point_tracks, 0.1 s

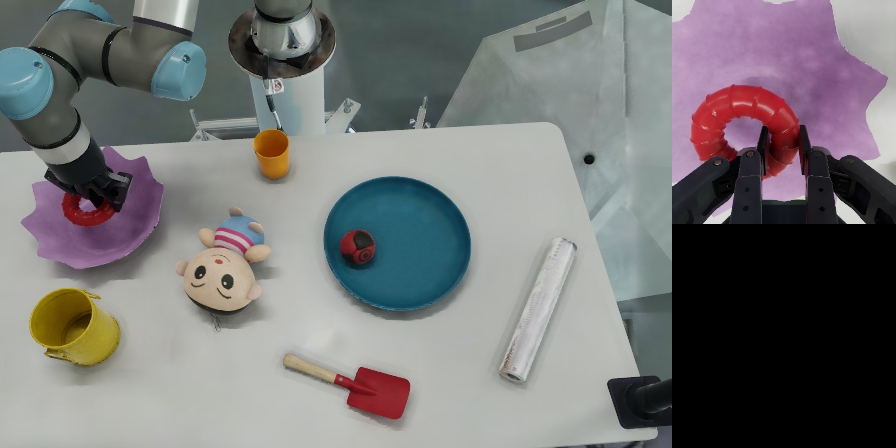R -385 -37 926, -1 46 89, 99 15 -7, 30. Camera 887, 1 -46 -89
0: (78.7, 162.5, 0.819)
1: (93.7, 200.1, 0.928)
2: (121.9, 204.4, 0.924)

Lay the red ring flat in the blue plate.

0: (71.6, 153.0, 0.797)
1: (96.3, 194.3, 0.904)
2: (108.0, 196.0, 0.903)
